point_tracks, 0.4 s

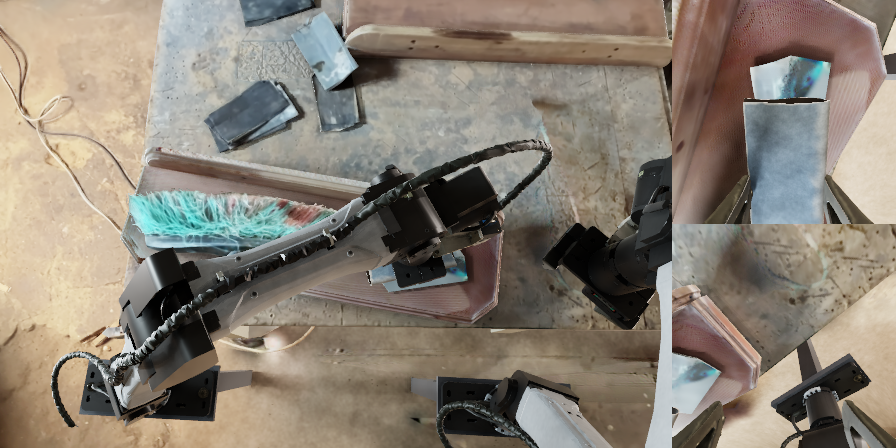R 324 82 654, -2 29 96, 72 67 -19, 83. L 116 48 711, 20 24 95, 23 93 -29, 51. Camera 808, 0 -28 -96
0: (628.0, 265.8, 0.539)
1: (545.0, 258.3, 0.663)
2: (606.6, 311.0, 0.644)
10: (410.4, 239.0, 0.597)
11: (422.0, 279.5, 0.700)
12: (408.4, 233.9, 0.721)

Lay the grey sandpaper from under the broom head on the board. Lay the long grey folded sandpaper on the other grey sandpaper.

0: (640.3, 269.6, 0.523)
1: (552.0, 260.8, 0.648)
2: (617.9, 312.4, 0.630)
10: (425.9, 240.9, 0.625)
11: (432.6, 265.4, 0.734)
12: (427.6, 247.3, 0.742)
